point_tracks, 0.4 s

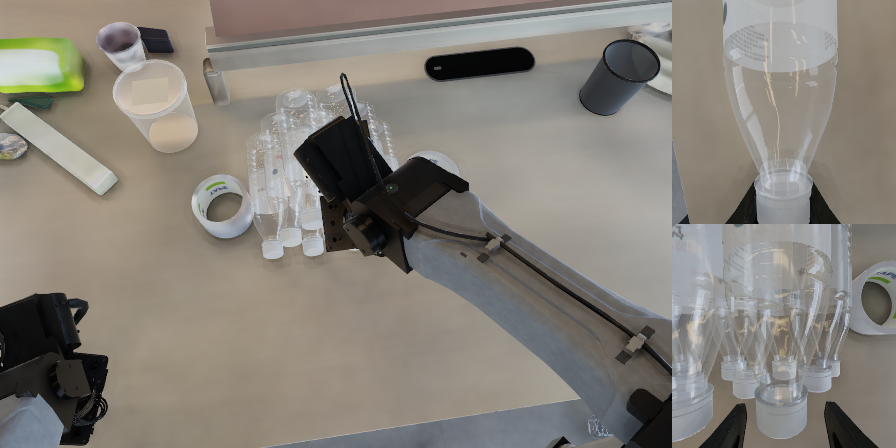R 33 -7 631, -4 -1 100, 99 -13 4, 56. L -349 237 628, -40 38 83, 4 -90 43, 30. Camera 700, 0 -40 -91
0: (370.5, 218.8, 0.511)
1: (332.3, 222.5, 0.630)
2: (388.3, 215.2, 0.633)
10: (67.1, 394.9, 0.528)
11: (78.9, 382.4, 0.639)
12: (68.3, 422.4, 0.618)

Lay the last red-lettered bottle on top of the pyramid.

0: (414.7, 206.3, 0.430)
1: (356.2, 210.4, 0.546)
2: (420.0, 199.6, 0.552)
10: (81.1, 361.4, 0.468)
11: (90.9, 344.5, 0.579)
12: (79.3, 373.9, 0.567)
